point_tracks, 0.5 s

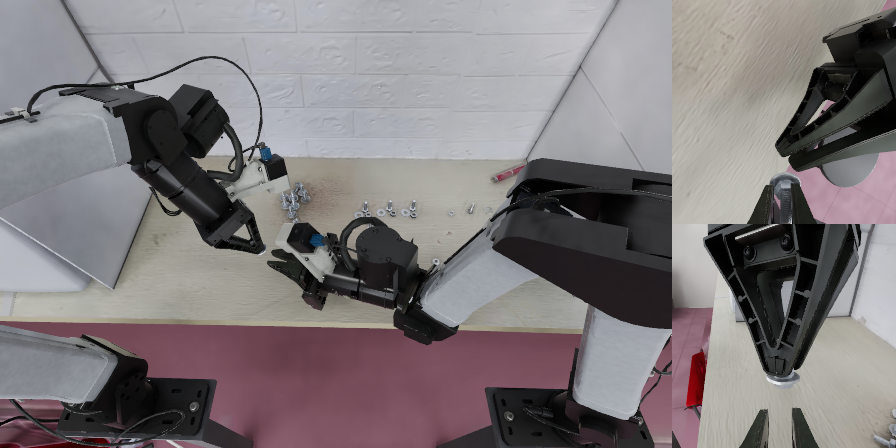R -92 55 547, -93 -19 32, 32 -83 45, 16. L -122 31 527, 48 59 65, 51 41 -76, 12. Camera 569, -1 -60 -80
0: (349.3, 277.7, 0.509)
1: (272.3, 269.8, 0.539)
2: (281.6, 249.5, 0.555)
10: (195.5, 192.7, 0.449)
11: (258.2, 249.5, 0.515)
12: (251.1, 239.8, 0.539)

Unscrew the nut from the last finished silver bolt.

0: (340.6, 281.6, 0.515)
1: (265.8, 270.6, 0.547)
2: (276.1, 250.9, 0.564)
10: (196.6, 194.1, 0.453)
11: (257.3, 248.8, 0.522)
12: (253.0, 242.7, 0.537)
